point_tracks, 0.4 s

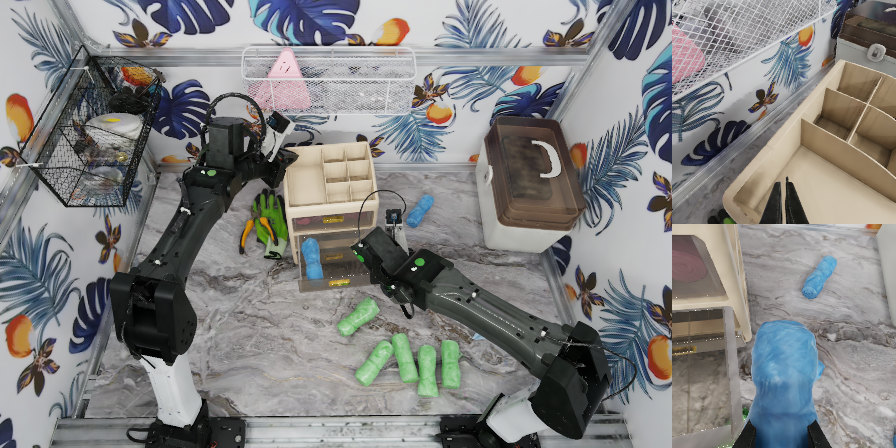R 127 74 857, 12 -15 98, 99 -3 -13, 27. L -99 -150 881, 63 -28 72, 69 63 -36, 5. Camera 944, 1 -56 -83
0: (396.0, 272.7, 0.739)
1: (383.7, 258.0, 0.860)
2: (405.6, 257.6, 0.854)
10: (249.4, 166.4, 0.794)
11: (295.5, 160.3, 0.876)
12: (288.3, 153.9, 0.886)

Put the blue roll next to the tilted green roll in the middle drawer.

0: (372.2, 261.0, 0.733)
1: (364.1, 253.0, 0.855)
2: (383.0, 249.7, 0.849)
10: (250.3, 172.3, 0.809)
11: (295.1, 169.5, 0.895)
12: (287.9, 163.6, 0.905)
